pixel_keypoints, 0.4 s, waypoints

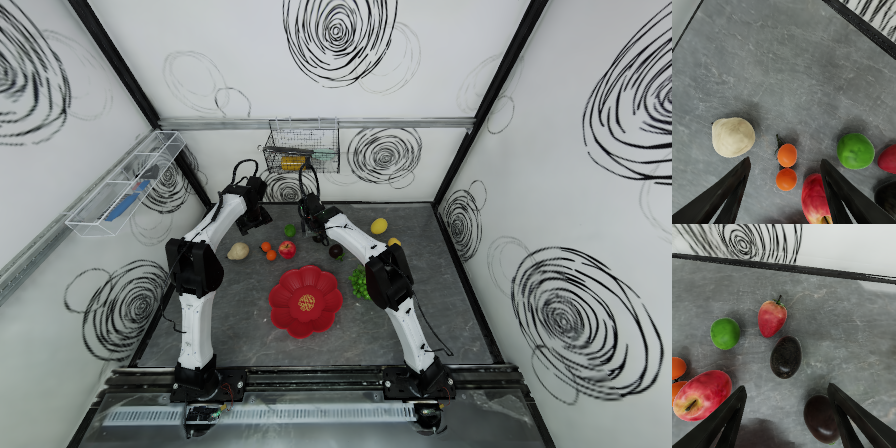R -70 15 872, -12 8 99, 98 -12 13, 84. L -320 12 875, -21 40 89, 79 -47 40, 70. Camera 799, 0 -64 -77

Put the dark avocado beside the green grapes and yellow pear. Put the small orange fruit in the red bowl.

R484502500468508499496503501 L418493466435512459419531456
